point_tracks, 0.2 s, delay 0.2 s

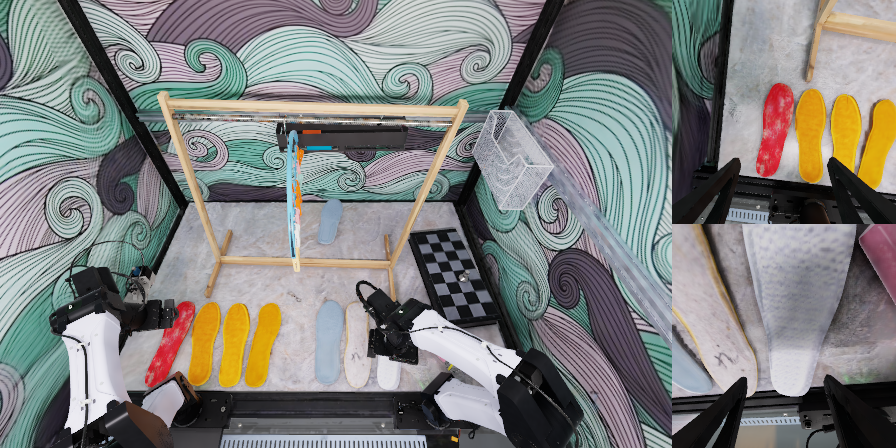R 142 348 789, -2 64 77, 99 13 -8, 76. L -455 235 747, -4 31 95, 99 -10 8, 89. Camera 877, -1 -65 -76
0: (397.2, 339.1, 0.697)
1: (371.2, 351.3, 0.793)
2: (407.1, 357.3, 0.785)
10: (126.2, 316.3, 0.633)
11: (178.6, 314.1, 0.751)
12: (133.8, 319.6, 0.743)

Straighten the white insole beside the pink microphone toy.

0: (397.7, 343.5, 0.709)
1: (373.2, 356.0, 0.805)
2: (409.0, 362.0, 0.794)
10: (125.5, 315.7, 0.630)
11: (178.1, 312.7, 0.750)
12: (132.6, 318.2, 0.741)
